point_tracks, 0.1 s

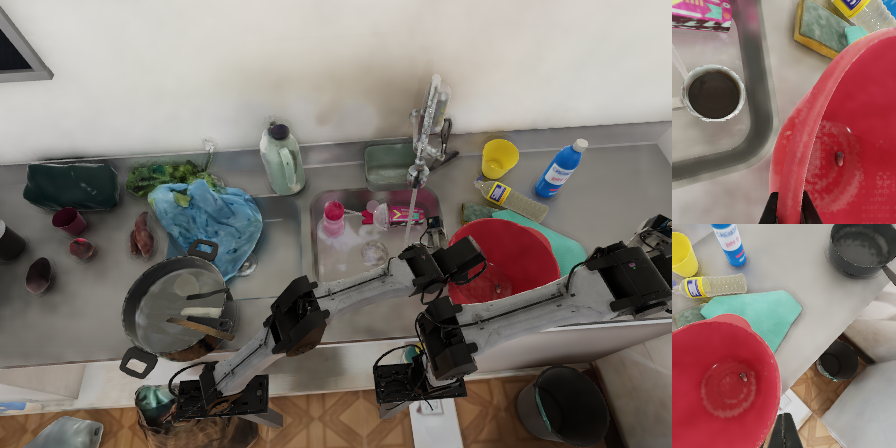R 482 85 684, 43 -5 90, 76 56 -34, 0. L 270 95 928, 41 -3 91, 90 -17 -41, 13. Camera 988, -2 -51 -86
0: (623.4, 284.9, 0.576)
1: (601.8, 268.6, 0.688)
2: (613.1, 275.3, 0.681)
10: (439.8, 270.5, 0.819)
11: (455.2, 262.4, 0.921)
12: (441.3, 264.2, 0.935)

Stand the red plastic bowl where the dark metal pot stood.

0: (623.3, 284.8, 0.576)
1: (601.8, 268.5, 0.687)
2: (613.1, 275.3, 0.681)
10: (439.1, 269.8, 0.822)
11: (451.5, 262.5, 0.928)
12: (443.1, 263.6, 0.936)
